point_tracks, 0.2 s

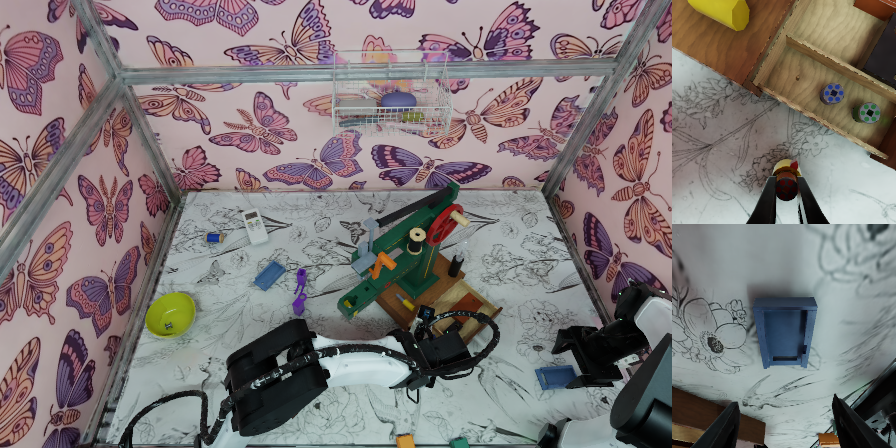R 469 295 799, -24 63 74, 7 77 -63, 64. L 163 292 852, 16 21 97, 93 29 -21, 15. Camera 880, -2 -64 -77
0: (609.2, 344.5, 0.710)
1: (556.0, 348.0, 0.826)
2: (574.2, 389.4, 0.772)
10: (412.5, 365.6, 0.736)
11: (418.7, 360.5, 0.848)
12: (403.0, 354.7, 0.855)

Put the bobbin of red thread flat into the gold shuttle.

0: (609.2, 344.5, 0.710)
1: (555.9, 347.8, 0.826)
2: (574.2, 389.6, 0.772)
10: (414.6, 363.3, 0.730)
11: (421.7, 356.9, 0.842)
12: (407.8, 352.0, 0.849)
